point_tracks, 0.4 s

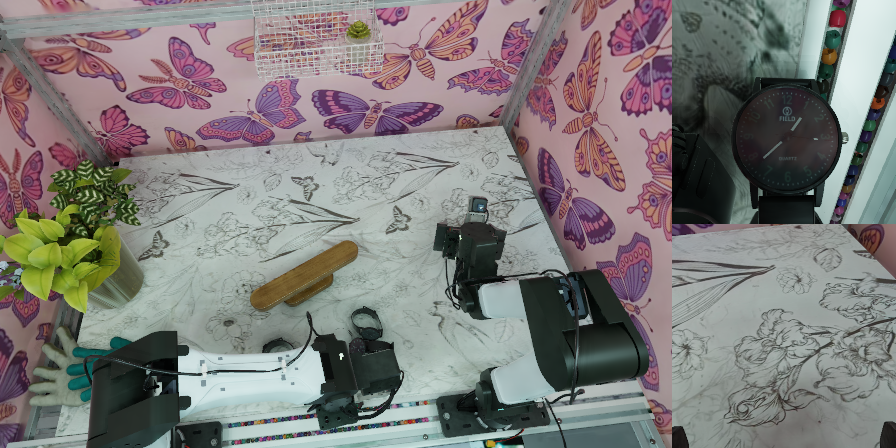R 293 5 911, 21 -53 82, 98 12 -17, 92. L -5 332 759, 0 54 84, 23 82 -53, 20. Camera 865, -2 -54 -84
0: (470.4, 258.4, 0.812)
1: (441.3, 223.5, 0.921)
2: (493.4, 229.3, 0.902)
10: (332.9, 389.6, 0.658)
11: (335.9, 413.8, 0.748)
12: (331.1, 391.4, 0.769)

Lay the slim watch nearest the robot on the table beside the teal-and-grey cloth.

0: (470.4, 258.4, 0.812)
1: (441.3, 223.5, 0.921)
2: (493.4, 229.3, 0.901)
10: (315.5, 365.1, 0.591)
11: (322.2, 393.5, 0.683)
12: (318.0, 371.4, 0.702)
